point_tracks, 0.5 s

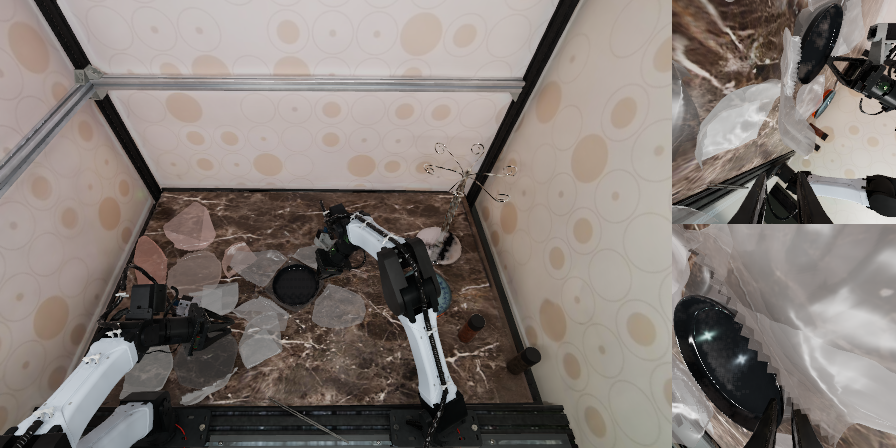R -47 155 987, -50 65 57, 81 12 57, 9. L -260 245 800, 76 12 64, 35 -90 -25, 25. Camera 893, 2 -63 -78
0: (340.6, 251.8, 0.919)
1: (316.0, 276.3, 0.979)
2: (324.1, 276.5, 0.996)
10: (173.9, 330.7, 0.722)
11: (230.1, 318.5, 0.794)
12: (225.0, 333.9, 0.805)

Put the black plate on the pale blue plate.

0: (339.6, 252.8, 0.921)
1: (316.7, 277.2, 0.985)
2: (322.4, 277.4, 0.996)
10: (173.9, 330.7, 0.722)
11: (230.1, 318.4, 0.794)
12: (224.9, 334.2, 0.805)
